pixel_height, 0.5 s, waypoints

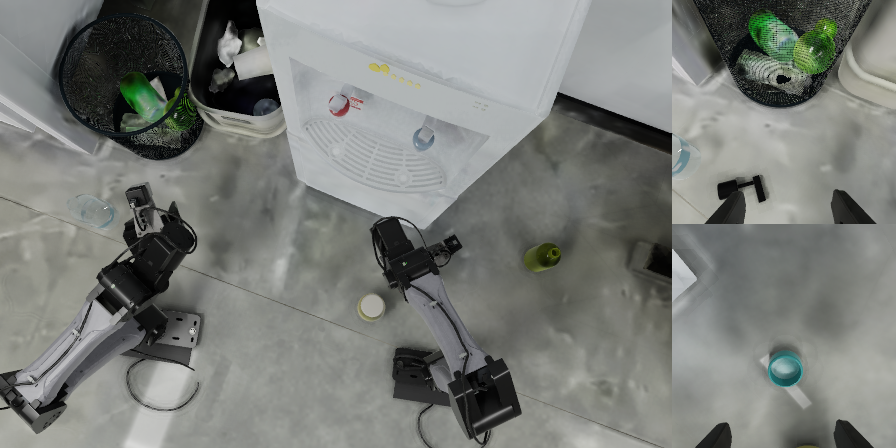R 155 1370 91, 15 99 9, 52 0 -86, 62. L -330 1246 195, -13 66 74, 98 -5 21, 52. Camera 1447, 0 99 14, 100 0 0

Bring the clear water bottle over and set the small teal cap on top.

R410270077500498499501 L092204250452490490499
